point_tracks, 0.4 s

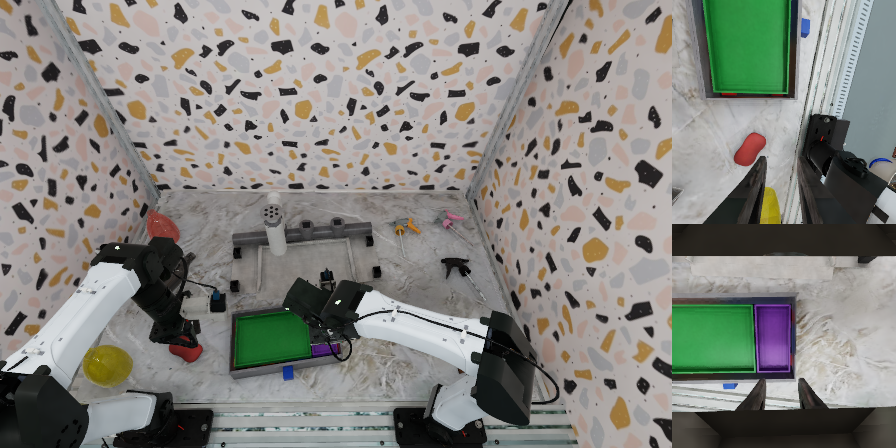R -12 240 761, -7 37 93, 99 -11 12, 36. L -308 245 715, 28 75 60, 17 57 -80, 30. Camera 873, 1 -64 -77
0: (334.3, 323.1, 0.650)
1: (318.7, 329.9, 0.758)
2: (342.7, 326.3, 0.764)
10: (160.5, 303.4, 0.644)
11: (191.5, 347.4, 0.695)
12: (195.7, 327.6, 0.735)

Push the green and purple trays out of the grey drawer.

0: (318.4, 325.2, 0.657)
1: (306.2, 330.3, 0.767)
2: (330.3, 326.8, 0.772)
10: (160.5, 303.4, 0.644)
11: (191.5, 347.4, 0.695)
12: (195.7, 327.6, 0.736)
